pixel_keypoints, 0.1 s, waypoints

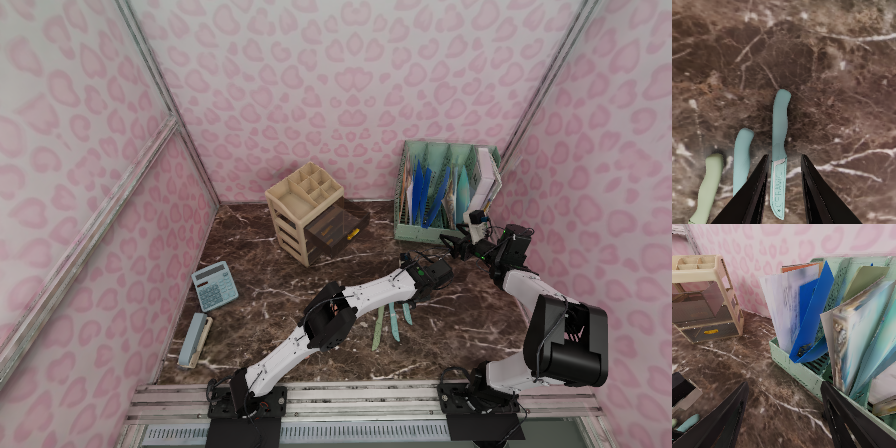R 363 27 873, -54 -43 72, 83 -42 36, 75. L 230 223 909, 8 30 95, 99 -11 -5, 35. Camera 884, -1 -64 -77

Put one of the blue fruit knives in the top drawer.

R651542501604524497626502502 L575601525578604522559606522
